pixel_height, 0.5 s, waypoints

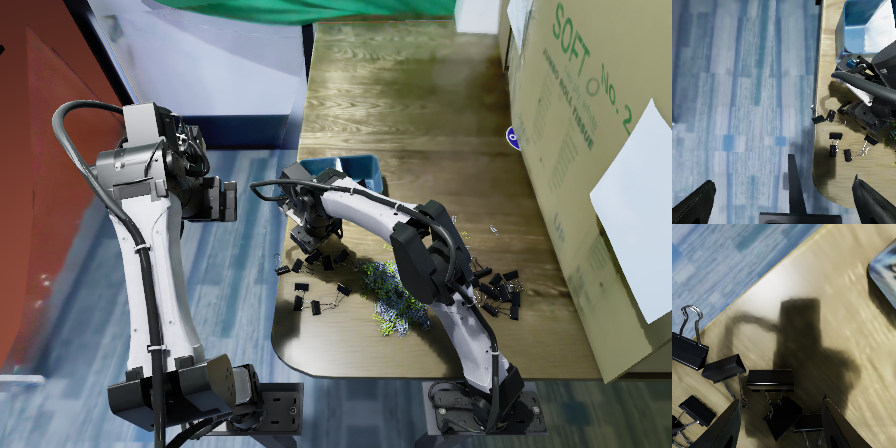R -70 809 511, -14 98 16, 66 -3 75, 53. L -237 545 416, -3 88 48, 100 2 3, 92. Camera 866, -2 82 57, 100 2 0

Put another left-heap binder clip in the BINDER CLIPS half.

R315256014491501494501 L203208321500500500500
